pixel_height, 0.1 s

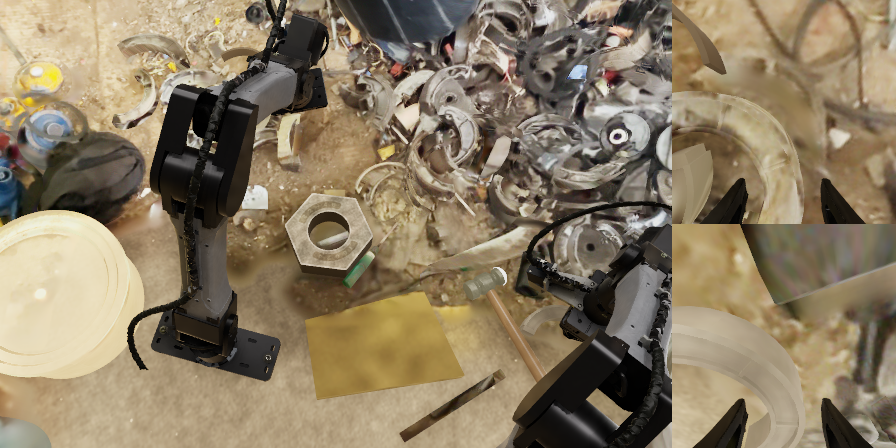R 392 905 204, 1 100 0, 60 -1 80, 55. L -68 886 617, 0 88 48, 98 -9 17, 54. Camera 928, 0 93 38, 100 0 0

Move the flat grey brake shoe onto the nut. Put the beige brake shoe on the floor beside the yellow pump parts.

R578320020500501500499 L299095040501501501501
